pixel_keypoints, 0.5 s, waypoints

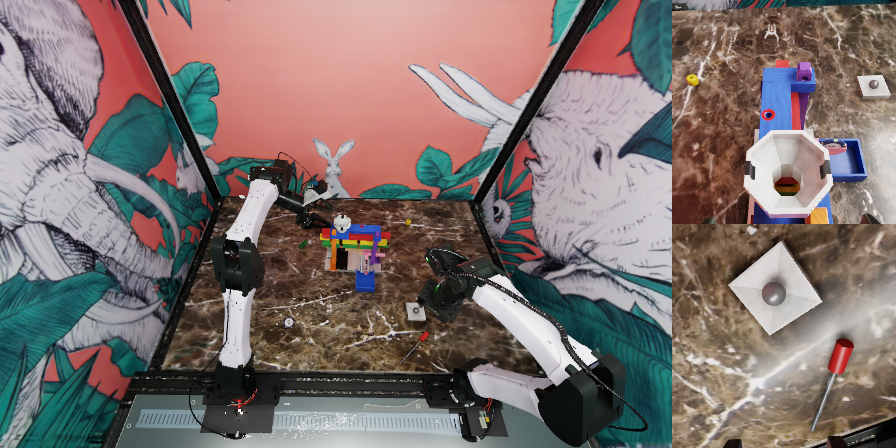R 258 239 767, -12 56 82, 77 57 -27, 39. L -26 -23 839, 86 36 35, -6 76 -64, 67. Camera 874, 1 -64 -77

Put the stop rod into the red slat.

R610618507586630509606656492 L456466500491507496493473503
